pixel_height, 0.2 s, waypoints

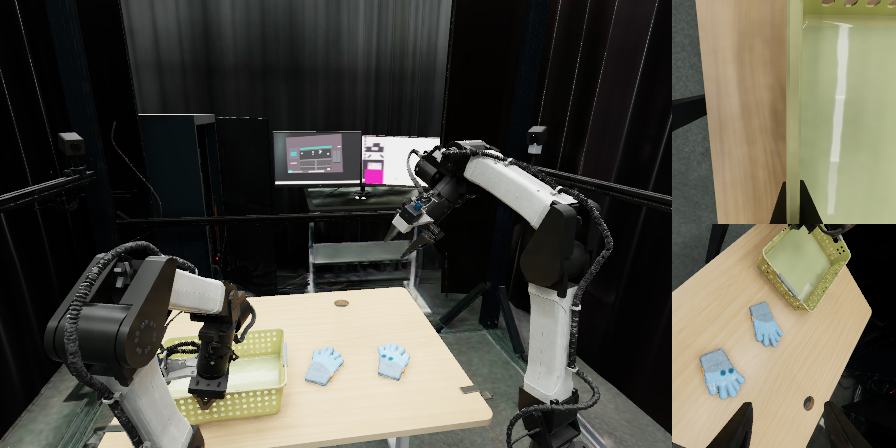R 132 277 723, -66 75 -3, -63 -54 56, 46. L -262 556 573, -26 97 3, -15 -7 99, 4. Camera 614, 0 30 95, 100 0 0

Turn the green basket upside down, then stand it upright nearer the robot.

R397246337501500501499 L205404057499500500542
